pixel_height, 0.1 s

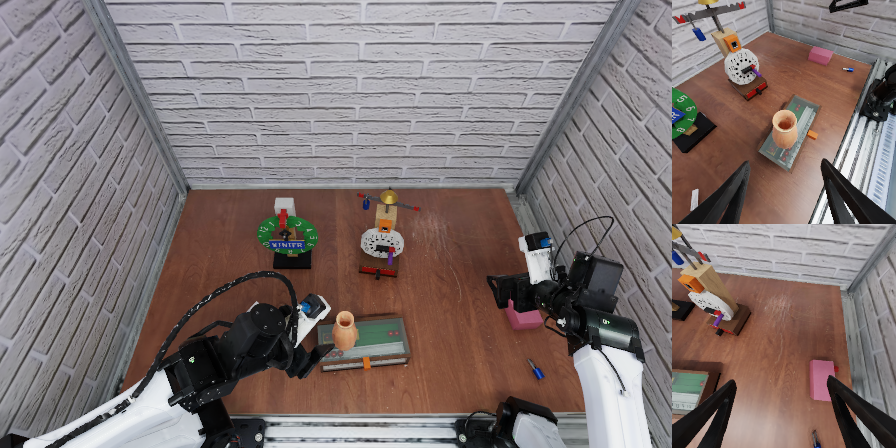R 373 658 376, -16 63 76, 98 1 20, 94. L -39 680 264, 65 58 48, 59 0 -80, 72. Camera 896, 0 79 62, 100 0 0

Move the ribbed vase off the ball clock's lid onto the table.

R513277238500500500500 L327329198500500499499
